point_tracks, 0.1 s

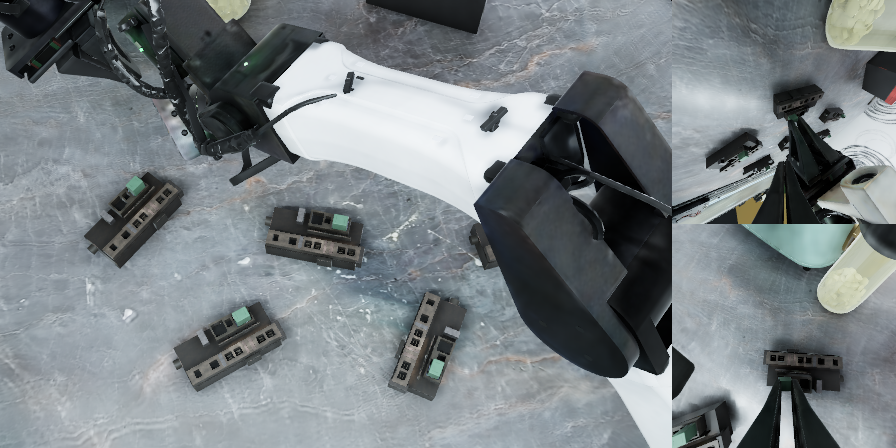R -126 -118 752, -32 -15 94, 85 -48 21, 13. L -188 -139 698, 56 40 73, 75 -61 -24, 0. Camera 701, 1 -37 -93
0: (228.3, 102.1, 0.640)
1: (189.7, 109.3, 0.749)
2: (219.7, 94.0, 0.755)
10: (9.8, -15.1, 0.611)
11: (133.1, 61.2, 0.696)
12: (117.7, 75.9, 0.701)

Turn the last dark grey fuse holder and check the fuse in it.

0: (252.6, 102.8, 0.639)
1: (203.4, 122.9, 0.744)
2: (222.7, 106.4, 0.751)
10: (9.8, -15.2, 0.611)
11: (133.1, 61.3, 0.696)
12: (117.7, 76.0, 0.701)
